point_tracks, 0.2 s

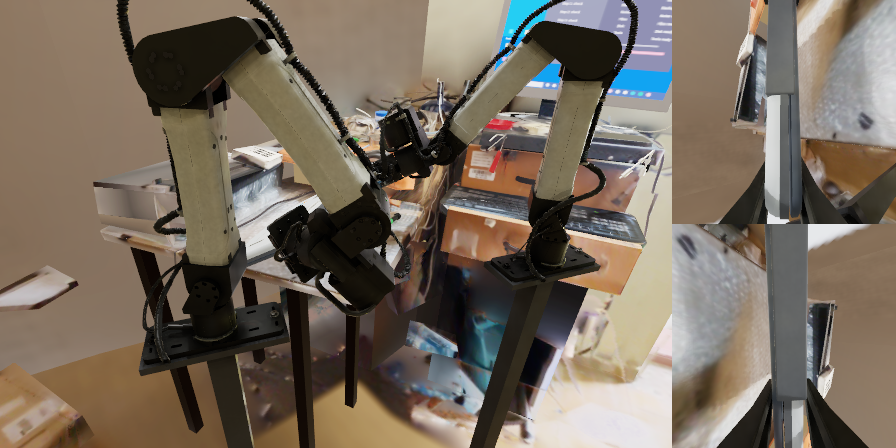R 1 -63 773, -89 40 23, -45 -87 -23, 31. L -83 30 620, -39 -1 92, 50 84 22, 25. Camera 421, 0 -88 -48
0: (388.2, 170.3, 0.746)
1: (341.7, 205.0, 0.779)
2: (331.1, 183.8, 0.768)
10: (310.5, 245.6, 0.510)
11: (294.5, 252.0, 0.625)
12: (280.7, 230.3, 0.616)

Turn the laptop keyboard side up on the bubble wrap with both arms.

0: (389.9, 146.0, 0.734)
1: (343.9, 183.3, 0.766)
2: (334.6, 167.3, 0.759)
10: (312.7, 219.8, 0.502)
11: (301.9, 234.6, 0.618)
12: (288.7, 215.6, 0.613)
